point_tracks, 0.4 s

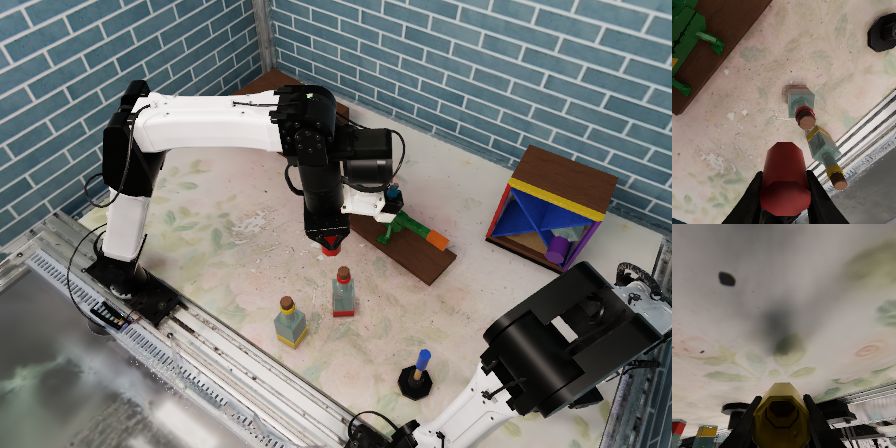R 320 279 756, -34 68 65, 27 73 -63, 32. L -8 20 766, 9 60 79, 6 79 -61, 33. Camera 817, 0 -62 -78
0: (584.4, 359.7, 0.678)
1: (525.4, 381.1, 0.773)
2: (542.7, 412.2, 0.740)
10: (322.9, 187.7, 0.671)
11: (331.9, 249.5, 0.750)
12: (330.1, 223.5, 0.782)

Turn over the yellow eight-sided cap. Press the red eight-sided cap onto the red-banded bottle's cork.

0: (581.5, 368.9, 0.695)
1: (519.9, 391.3, 0.780)
2: (530.6, 412.4, 0.759)
10: (338.3, 203.6, 0.665)
11: (344.3, 261.2, 0.747)
12: (346.0, 243.6, 0.769)
